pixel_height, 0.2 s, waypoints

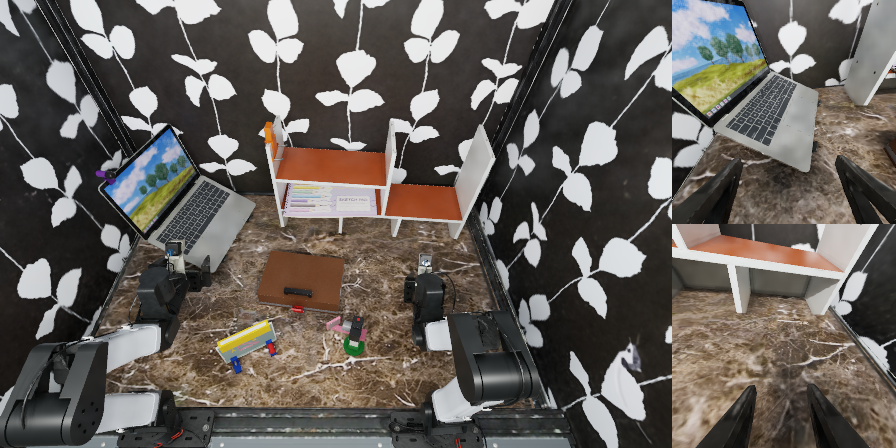R 260 815 498, 22 41 89, 97 -15 -17, 52. L -384 749 504, -7 26 96, 99 11 4, 96. Camera 882, 1 76 65, 100 -2 0

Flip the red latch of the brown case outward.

R413282063480482495457
